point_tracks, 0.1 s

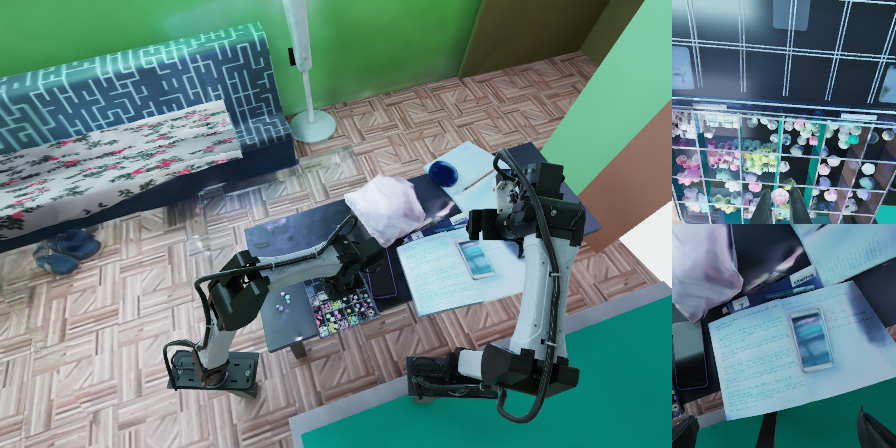R 348 8 793, 1 6 100, 100 1 -1, 92. L 15 195 979, -1 52 85, 91 -34 22, 9. Camera 993, -1 -52 -85
0: (517.3, 224.0, 0.674)
1: (465.6, 227.2, 0.794)
2: (515.6, 227.5, 0.793)
10: (342.2, 277.2, 0.877)
11: (346.0, 292.2, 0.983)
12: (336.5, 296.3, 0.976)

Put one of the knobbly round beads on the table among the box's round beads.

0: (517.3, 224.0, 0.673)
1: (465.6, 227.2, 0.794)
2: (515.5, 227.4, 0.793)
10: (348.0, 278.5, 0.875)
11: (350.5, 294.1, 0.979)
12: (343.0, 297.6, 0.974)
